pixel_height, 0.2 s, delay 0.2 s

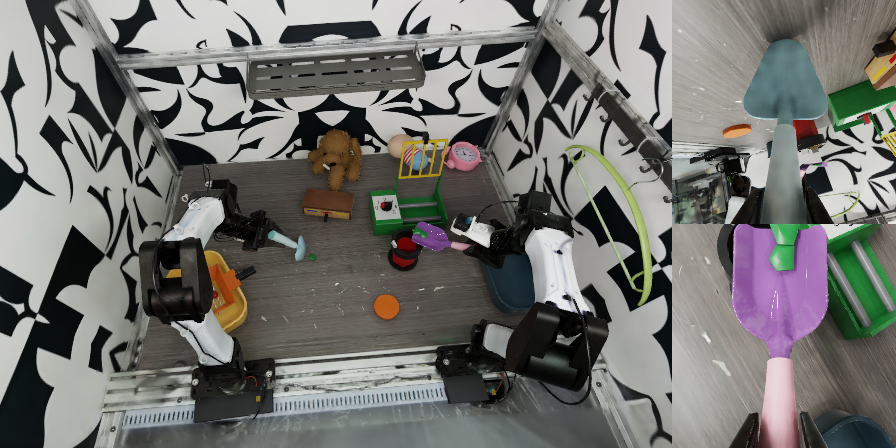R 324 774 442, -41 83 37, 42 -19 89, 23. L -161 794 484, 74 67 8, 17 -29 94, 23. Camera 940, -2 83 56, 100 2 0

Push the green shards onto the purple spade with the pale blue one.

R468248169504500486477 L281240145500500500477
